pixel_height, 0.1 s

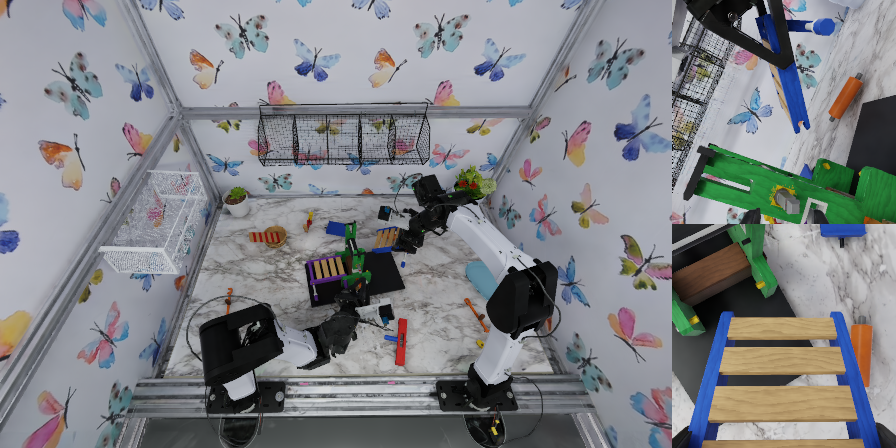R 190 697 513, -39 89 25, 31 -13 94, 83. L 77 723 368, 43 6 90, 39 89 -24, 26. Camera 881, 0 78 63, 100 0 0

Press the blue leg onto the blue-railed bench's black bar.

R396236191501493503459 L357289126495497510501
